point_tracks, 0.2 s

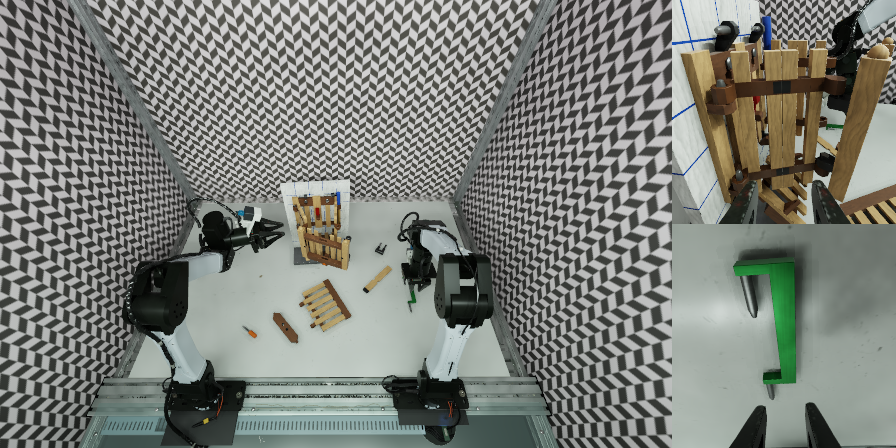R 261 213 900, 3 80 59, 100 -3 -2, 23. L -173 17 850, 97 -18 13, 22 76 -61, 32. Camera 887, -1 -63 -77
0: (420.5, 262.4, 0.829)
1: (408.5, 288.8, 0.901)
2: (421.6, 288.5, 0.900)
10: (241.0, 236.7, 0.834)
11: (281.1, 236.1, 0.834)
12: (279.5, 223.3, 0.866)

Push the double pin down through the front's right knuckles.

0: (420.6, 265.6, 0.840)
1: (408.6, 291.5, 0.911)
2: (421.5, 291.0, 0.911)
10: (240.9, 236.7, 0.834)
11: (281.1, 236.0, 0.834)
12: (279.5, 223.4, 0.865)
